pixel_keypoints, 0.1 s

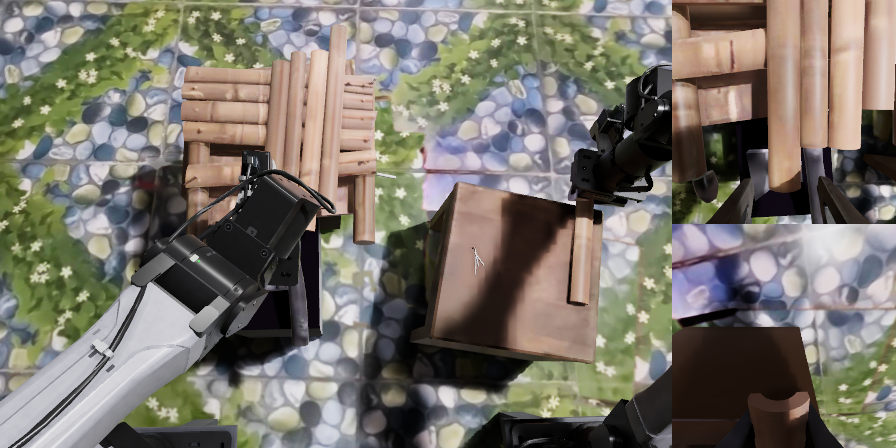R 408 -47 784, -1 30 95, 98 21 -5, 26. L -92 22 606, 0 -15 99, 100 4 1, 48. Camera 943, 1 -28 -96

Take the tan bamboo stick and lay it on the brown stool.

R787412500726452501762463500 L414558515458528512403525512
